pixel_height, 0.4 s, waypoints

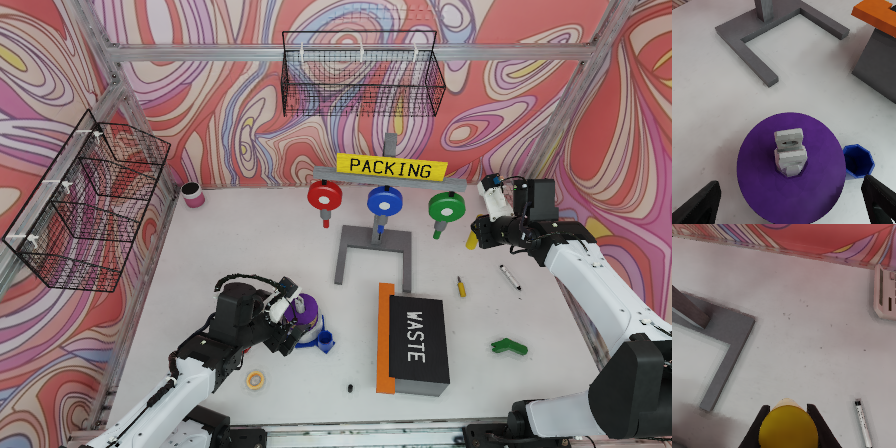R 328 656 524, -16 72 68, 97 -1 25, 24. L -97 761 357, 55 61 57, 71 2 -70, 93. Camera 872, 0 78 63, 100 0 0

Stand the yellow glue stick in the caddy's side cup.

R469247290501458501476 L266340123471487518474
